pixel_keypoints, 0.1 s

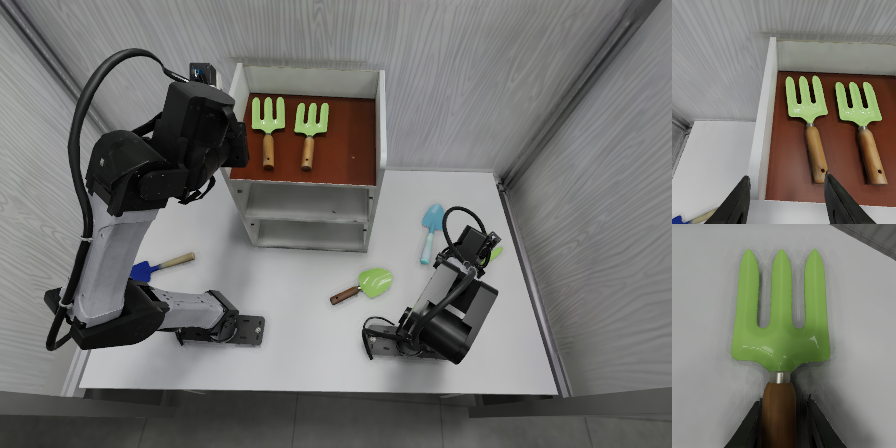R 358 112 967, 47 7 88, 59 71 -38, 29. L -188 -157 605, 1 -48 88, 100 1 -1, 49. Camera 904, 2 -49 -87

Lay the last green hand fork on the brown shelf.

R622564501626559495631567506 L347415491399384493356381496
